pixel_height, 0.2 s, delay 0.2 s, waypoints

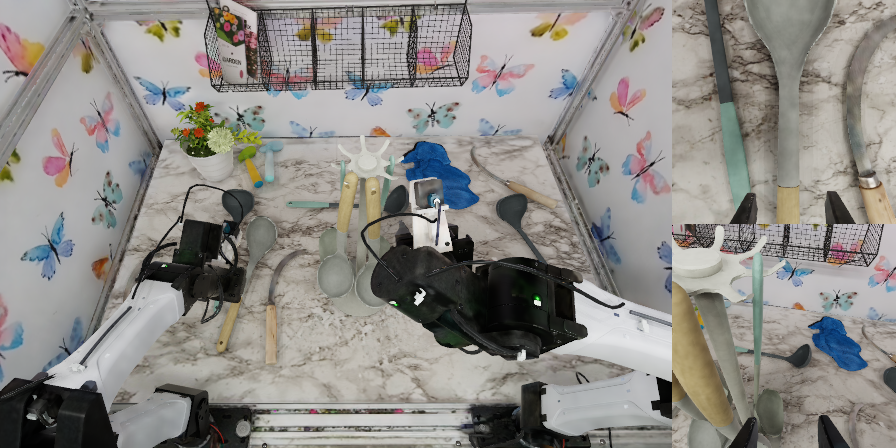R 104 474 318, -9 38 92, 99 -7 13, 35. L -230 747 373, 9 89 45, 98 2 -22, 35. Camera 835, -2 83 56, 100 2 0

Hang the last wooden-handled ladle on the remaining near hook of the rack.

R430202366506480501511 L233280089500500500501
